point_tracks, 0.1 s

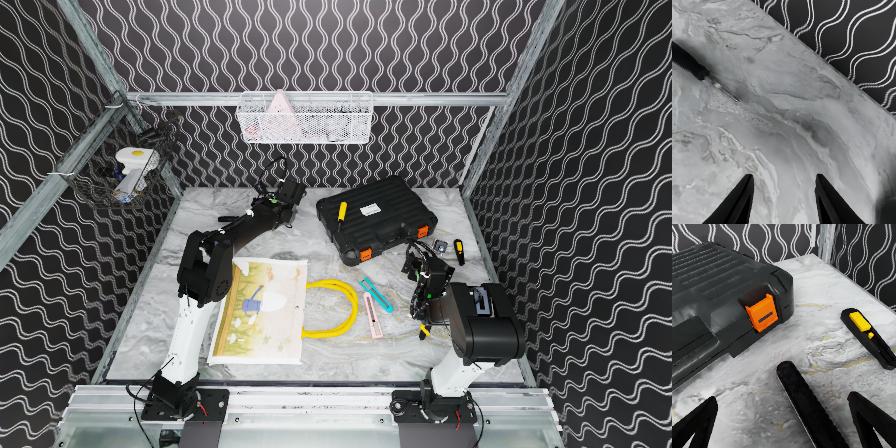R 285 111 955, 24 -44 87, 95 29 -11, 92. L -206 -39 1041, -33 -8 94, 76 -61 22, 42. Camera 882, 0 -62 -78
0: (428.0, 282.6, 0.850)
1: (409.5, 254.1, 0.961)
2: (444.8, 265.0, 0.948)
10: (281.4, 214.3, 0.928)
11: (282.9, 207.0, 1.048)
12: (268.4, 218.0, 1.034)

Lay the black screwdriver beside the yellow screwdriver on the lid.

0: (428.0, 282.6, 0.850)
1: (409.5, 254.0, 0.961)
2: (444.8, 265.0, 0.948)
10: (264.4, 214.2, 0.946)
11: (255.6, 206.4, 1.053)
12: (245.6, 221.6, 1.034)
